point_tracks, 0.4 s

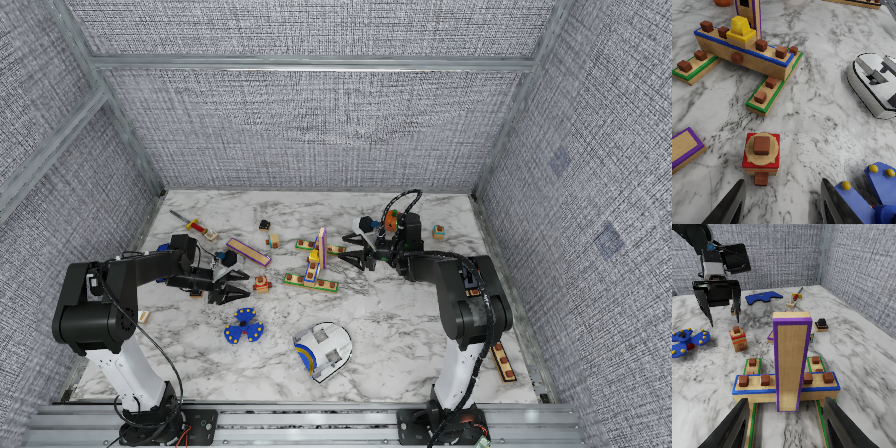R 23 62 901, -95 -6 30, 24 -75 62, 53. L -247 168 906, 85 23 48, 20 69 -69, 53. Camera 869, 1 -64 -77
0: (388.6, 250.5, 0.865)
1: (341.2, 257.8, 0.879)
2: (347.4, 236.3, 0.924)
10: (199.2, 278.8, 0.849)
11: (245.4, 296.9, 0.881)
12: (245.1, 274.9, 0.931)

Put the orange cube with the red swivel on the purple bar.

0: (388.5, 250.9, 0.865)
1: (341.0, 258.2, 0.880)
2: (347.4, 236.9, 0.926)
10: (197.1, 280.5, 0.870)
11: (243.4, 295.5, 0.903)
12: (242.6, 272.8, 0.949)
